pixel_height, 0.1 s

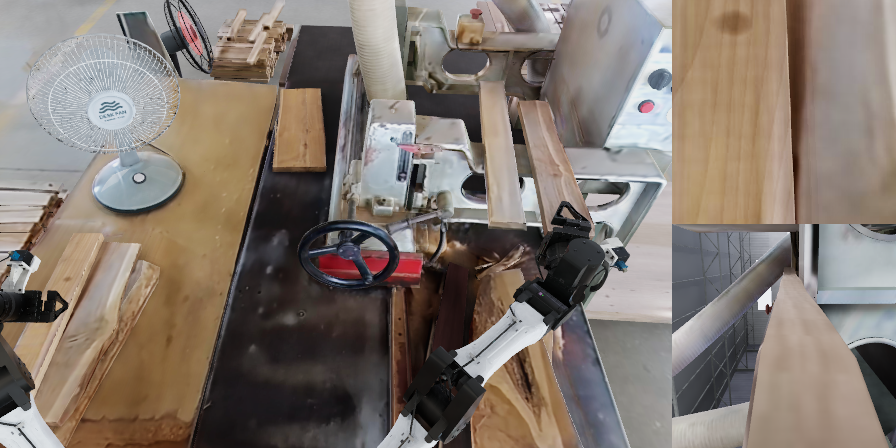R 452 704 678, 23 -1 97, -1 100 1, 71. L -649 905 603, 10 83 55, 99 -8 -6, 94. Camera 1019, 0 73 69, 100 0 0

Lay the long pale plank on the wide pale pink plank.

R559220311499500500496 L035292152509498507501
